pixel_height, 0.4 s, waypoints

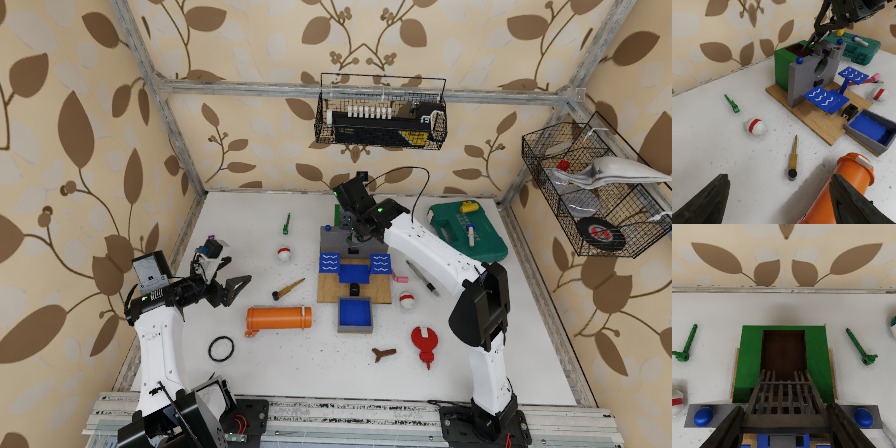R 70 662 588, 0 67 74, 100 0 -1, 59. L -231 664 407, 61 40 68, 74 0 -67, 75. Camera 879, 1 77 64, 100 -1 0

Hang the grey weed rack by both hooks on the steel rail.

R356217190500501499459 L236270215500500500501
